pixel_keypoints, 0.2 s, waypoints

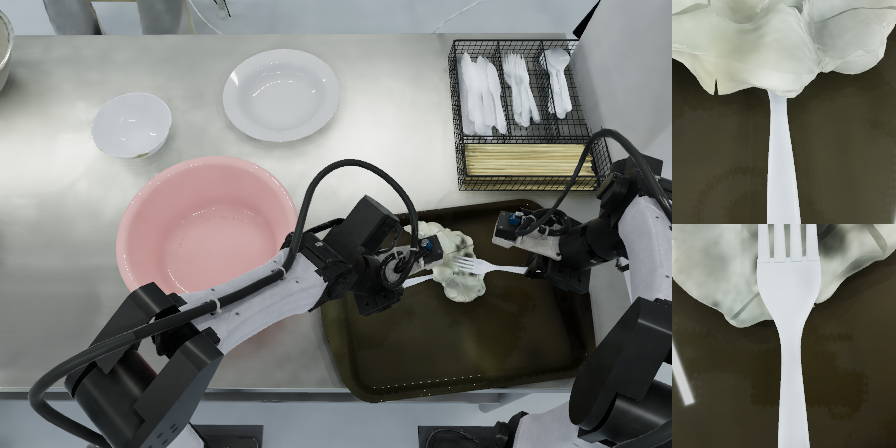R 300 69 798, -31 33 89, 31 -85 43, 11. L 95 96 826, 55 24 80, 26 86 -44, 13. Camera 846, -1 -44 -90

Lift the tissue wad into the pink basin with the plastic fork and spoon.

R754532501694574504696557498 L520571499561598503557581496
